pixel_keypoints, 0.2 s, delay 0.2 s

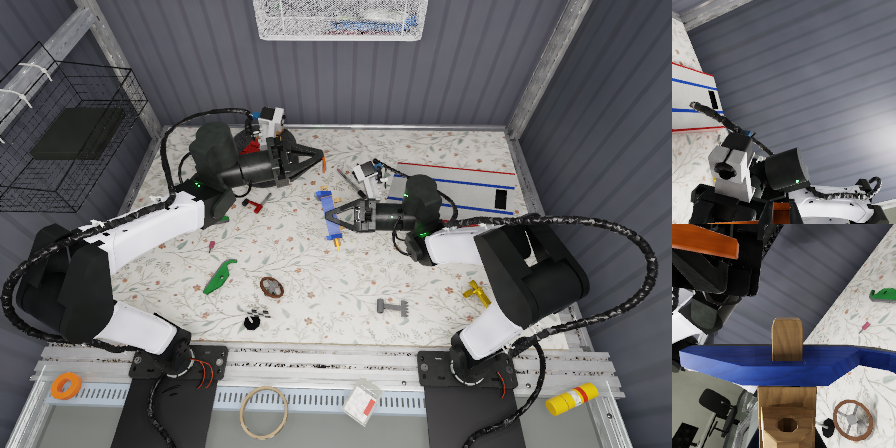R -10 -16 754, -100 -2 4, 4 6 100, 22. L -37 -131 701, 97 -21 12, 7 -22 -97, 9. Camera 818, -1 -56 -83

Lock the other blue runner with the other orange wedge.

R551498503494491520494496491 L417432518478412508479418495
